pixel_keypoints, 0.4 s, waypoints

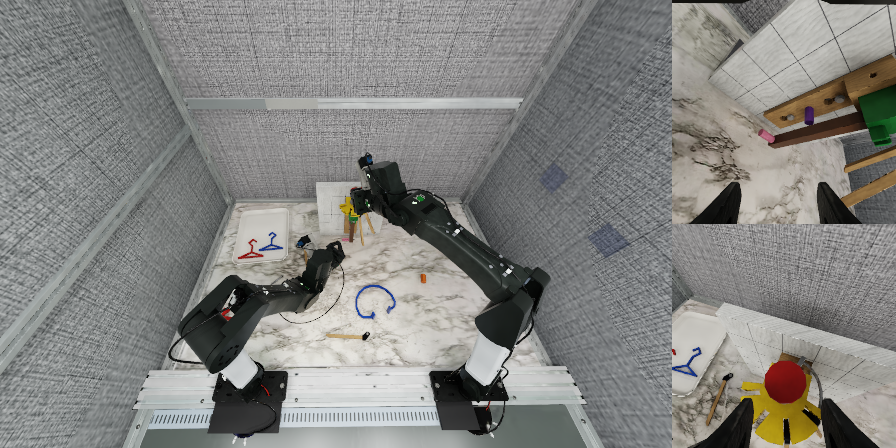R 73 -92 687, -29 -29 91, 94 -28 21, 50. L -10 86 802, 28 -47 84, 61 -59 -53, 56. Camera 796, 0 -64 -77

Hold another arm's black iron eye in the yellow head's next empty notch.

R542467498512459496536450499 L470557559481539598468544549
